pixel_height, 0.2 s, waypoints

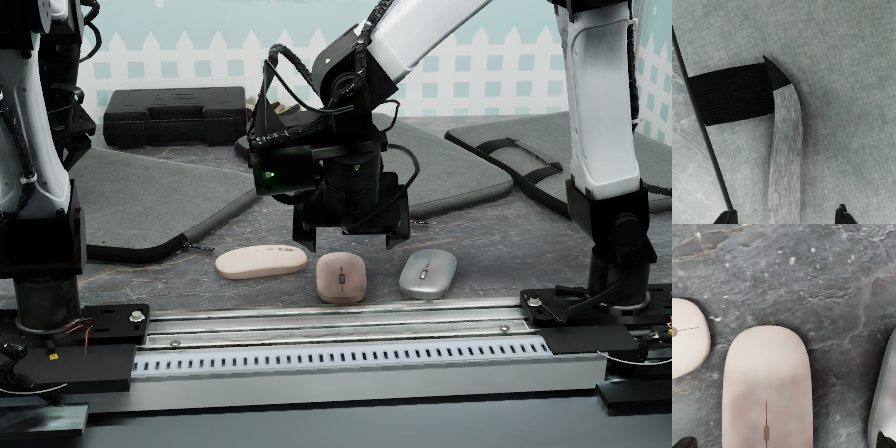R 16 438 949, 1 82 57, 100 -1 1, 78. L -375 412 1097, -28 91 30, 74 1 67, 45. Camera 502, 0 40 91, 100 0 0

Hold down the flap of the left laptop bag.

R350239064500500500501 L041194057499501500499
